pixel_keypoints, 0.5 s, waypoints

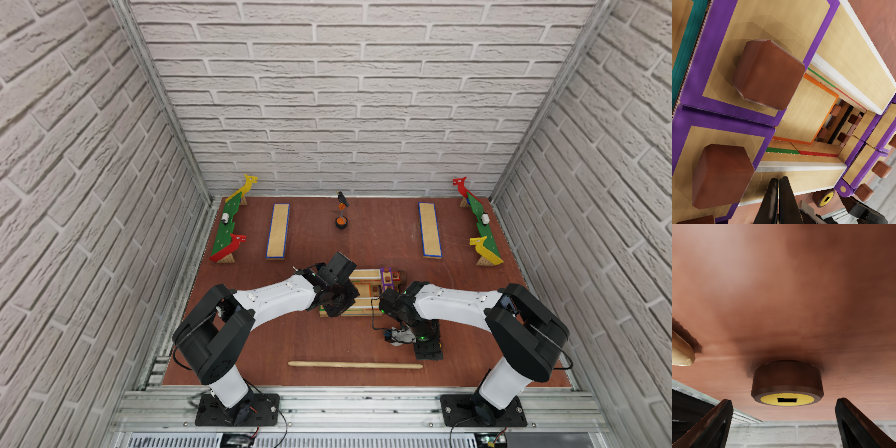R 272 335 849, 45 61 66, 11 -77 63, 76. L 44 225 883, 43 37 82, 76 -64 -11, 0. Camera 903, 0 -63 -78

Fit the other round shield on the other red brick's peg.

R585657521599708519594652523 L494613510512623510506629508
